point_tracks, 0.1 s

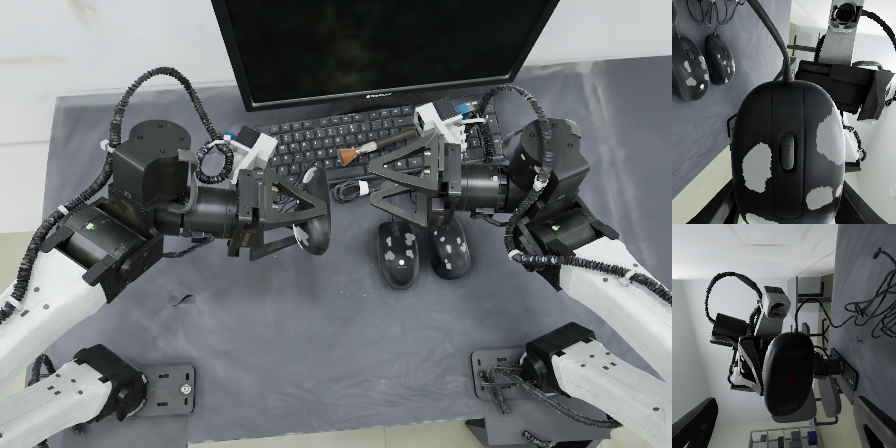R 52 -48 620, -99 -5 9, 7 32 94, 94. L -32 -4 612, 95 7 29, 30 -43 -85, 61. Camera 821, 0 -31 -95
0: (482.4, 188.2, 0.609)
1: (380.0, 163.6, 0.566)
2: (379.6, 201.3, 0.674)
10: (203.9, 212.5, 0.577)
11: (317.7, 204.7, 0.578)
12: (300.4, 234.6, 0.647)

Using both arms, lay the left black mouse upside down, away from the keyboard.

0: (467.2, 190.4, 0.613)
1: (372.8, 160.7, 0.553)
2: (360.7, 198.3, 0.662)
10: (197.0, 208.6, 0.562)
11: (311.7, 200.9, 0.557)
12: (301.9, 221.8, 0.620)
